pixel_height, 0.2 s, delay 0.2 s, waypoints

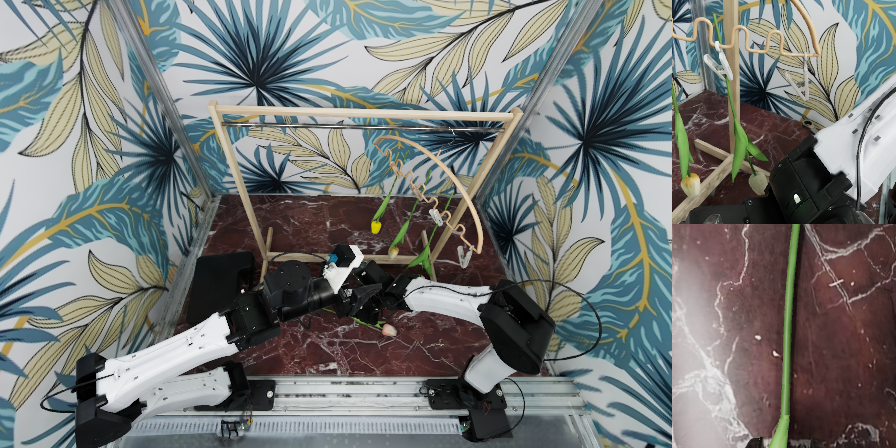R 71 830 321, -44 89 9, 20 0 98, 21. L 77 524 276, 90 16 41, 43 -9 -90, 57. Camera 879, 2 78 62, 100 -2 0

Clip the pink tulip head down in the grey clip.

R349312025499501499499 L368277354501500499501
